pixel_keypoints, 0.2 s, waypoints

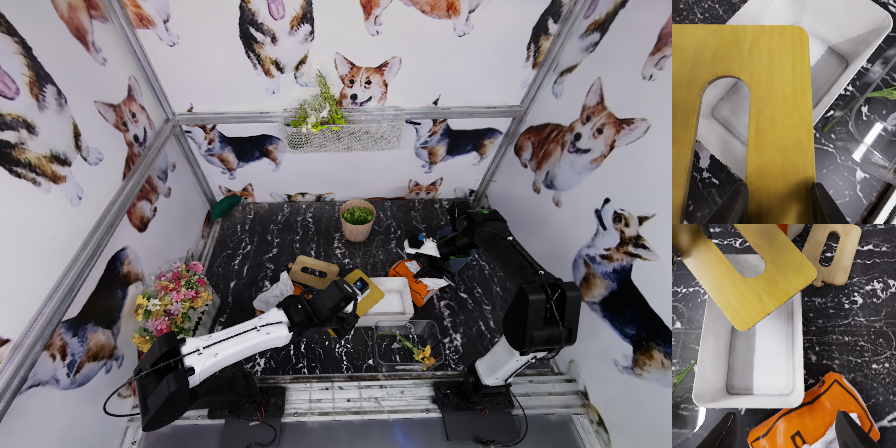R 231 123 814, -66 50 56, -3 -76 65, 59. L 38 250 777, 46 23 86, 65 58 -50, 41. Camera 896, -1 -64 -77

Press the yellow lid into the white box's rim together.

R615535500581583496576544503 L499618513530634493522612491
